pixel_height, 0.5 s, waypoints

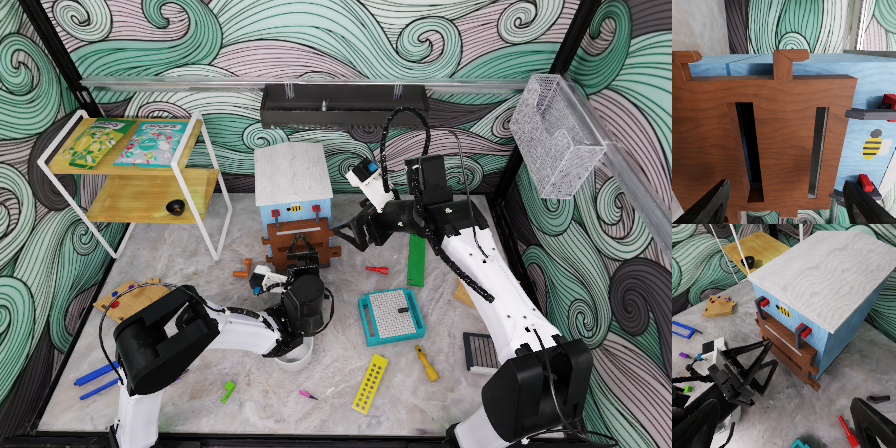R 30 568 499, -73 52 44, 57 12 82, 92. L -84 707 523, -15 3 99, 1 -100 4, 81. Camera 885, 0 76 65, 100 0 0

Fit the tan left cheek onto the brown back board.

R352217318 L301251186501500498500
